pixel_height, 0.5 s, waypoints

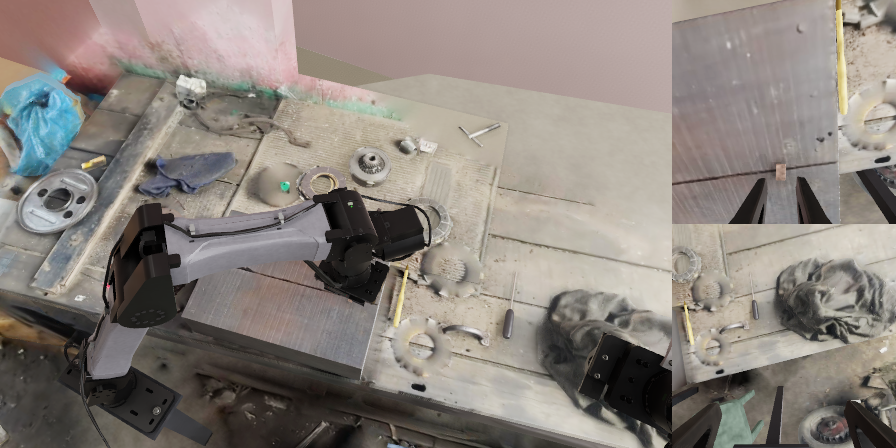R 338 538 126, 21 88 43, 89 2 -46, 92. L 29 740 321, 5 100 7, 90 -1 -44, 23. Camera 861, 0 85 52, 100 0 0

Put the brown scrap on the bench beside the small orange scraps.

R637379322 L354294105499500503501
